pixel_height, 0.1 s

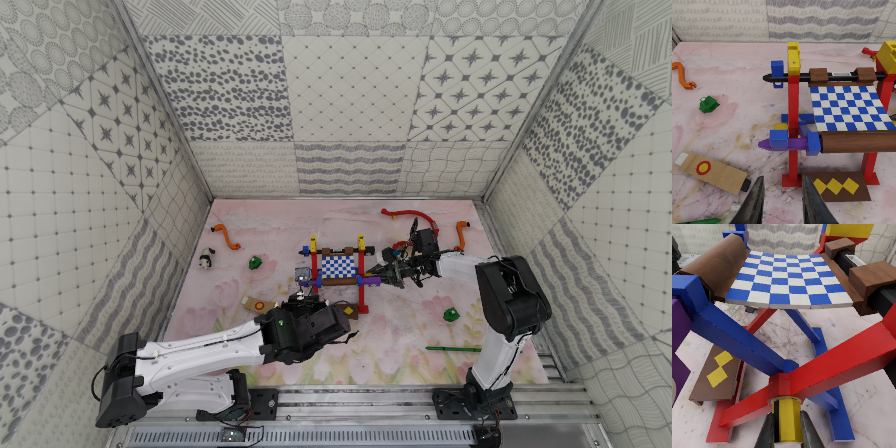R 112 783 442, -94 34 -4, -6 -5 100, 18. L -73 679 329, -3 52 85, 100 1 3, 28. Camera 881, 0 77 64, 100 0 0

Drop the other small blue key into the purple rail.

R371275098500500500482 L305292210502499499499
